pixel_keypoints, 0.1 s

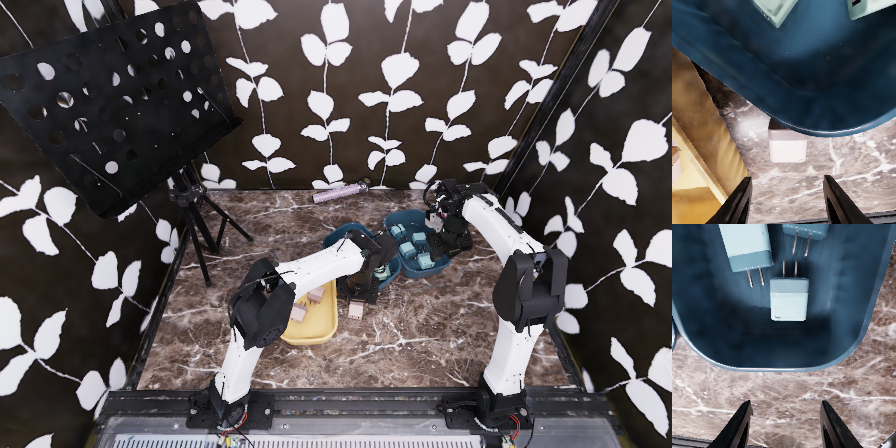R 302 94 889, 0 65 76, 97 -18 16, 50. L 56 211 853, -2 65 76, 98 14 -10, 54. Camera 867, 1 -64 -77

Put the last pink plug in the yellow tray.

R617509500593552500615545500 L523583522533618521509612520
